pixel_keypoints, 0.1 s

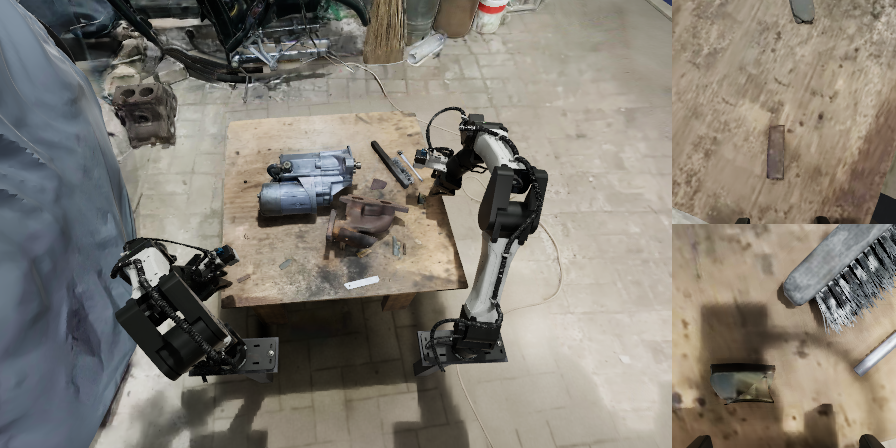R 290 -117 1040, -38 38 85, 24 -84 49, 67. L -279 139 881, 51 15 85, 49 76 -43, 28. Camera 900, 1 -49 -87

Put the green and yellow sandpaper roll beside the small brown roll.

R626412483596464478597425484 L349581500
